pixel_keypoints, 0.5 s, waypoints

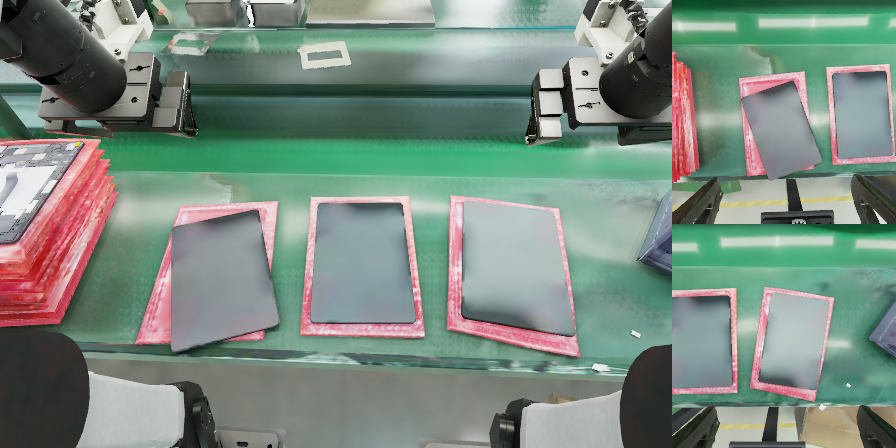R 258 -93 420, 7 24 97, 100 1 -7, 93. L -208 -106 438, 7 21 97, 100 2 -7, 93. Camera 573, -3 -64 -76

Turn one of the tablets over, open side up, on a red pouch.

R721335629643424575671426601 L232303539347385530276387528
